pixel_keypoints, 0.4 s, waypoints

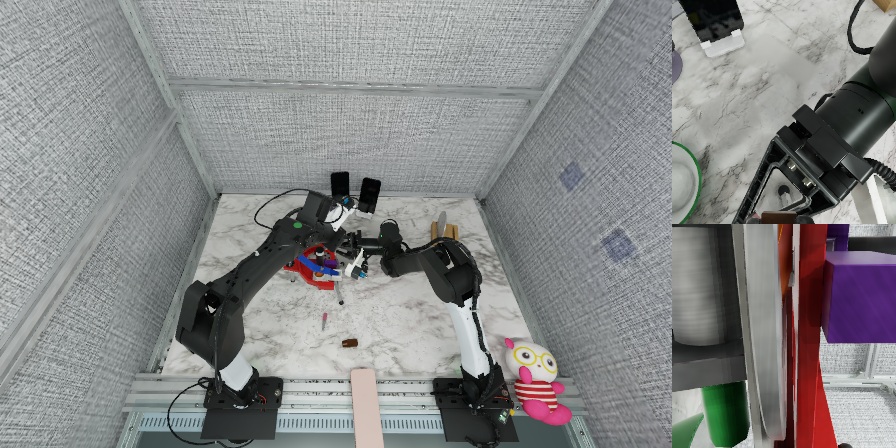R -9 70 909, -100 -3 -1, 3 -60 -80, 28. L 14 27 828, 48 5 88, 70 58 -42, 15. Camera 882, 2 -62 -79

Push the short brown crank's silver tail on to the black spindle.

R534535500497535488497530512 L482513496506517500502510493
